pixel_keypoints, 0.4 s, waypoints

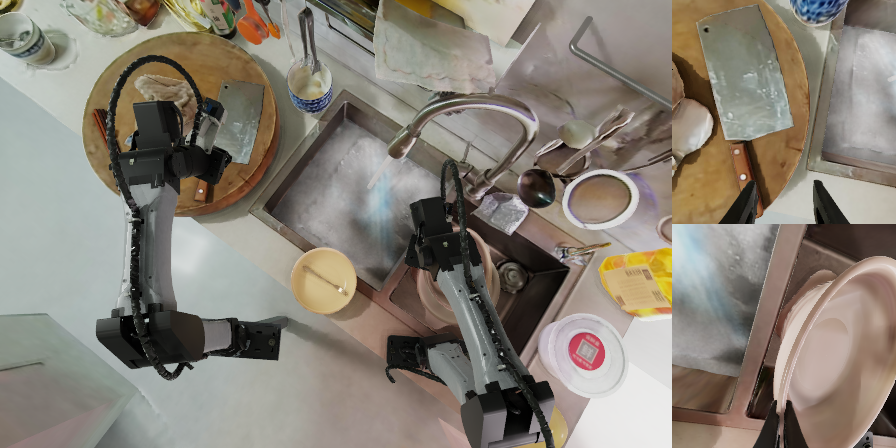R 208 73 848, 16 11 98, 95 26 -18, 5. L -245 -143 788, 20 -26 94, 91 40 -8, 40. Camera 952, 0 -20 -98

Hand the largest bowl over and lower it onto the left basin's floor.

R576547417572542429580539429 L369399516411406513390392517
